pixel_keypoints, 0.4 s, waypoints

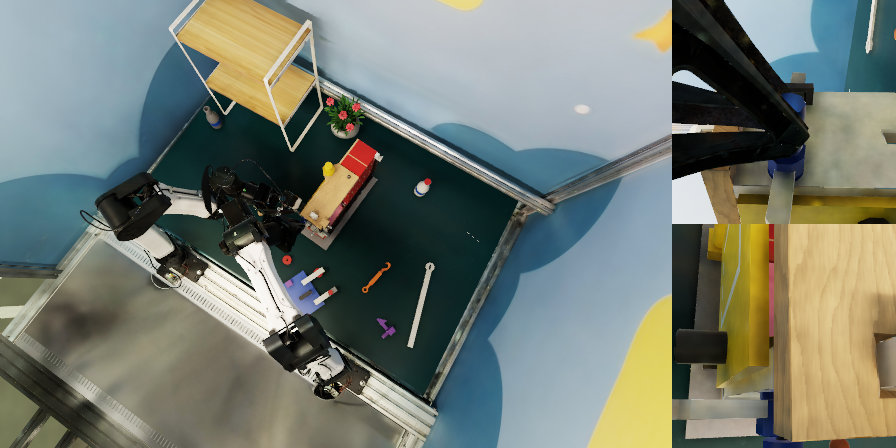R -106 5 858, 55 -21 81, 78 49 -40, 13. L -134 -43 877, 93 35 -8, 0 22 97, 30. Camera 1007, 1 -21 -98

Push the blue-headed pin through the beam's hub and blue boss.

R431518500456498502468509497 L415456500455481504452473495
